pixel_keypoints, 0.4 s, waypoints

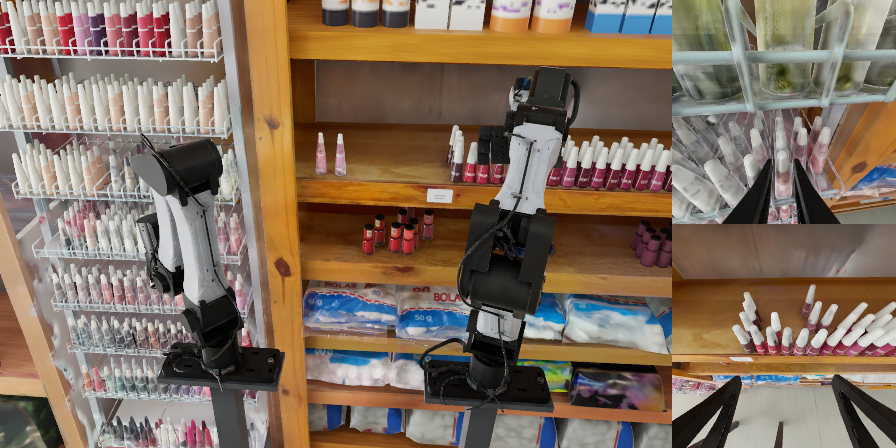R 321 -132 1032, 5 1 100, 100 5 -5, 95. L -284 18 1203, 19 -36 91, 98 10 -16, 24. Camera 749, 0 -85 -53

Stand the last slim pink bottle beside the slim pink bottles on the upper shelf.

R692379500642391500704396500 L345546502377513503360511502
